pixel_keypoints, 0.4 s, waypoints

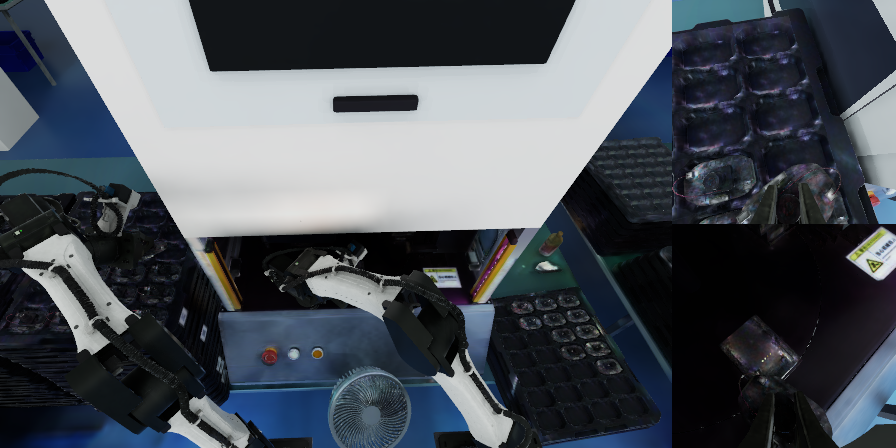R 36 136 845, 51 -1 86, 74 52 -43, 13. L -387 36 689, 19 -7 98, 98 13 -17, 14. Camera 1045, -1 -63 -77

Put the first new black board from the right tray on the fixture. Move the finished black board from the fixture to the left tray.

R490591510513572503522580506 L259532506317515504308513501
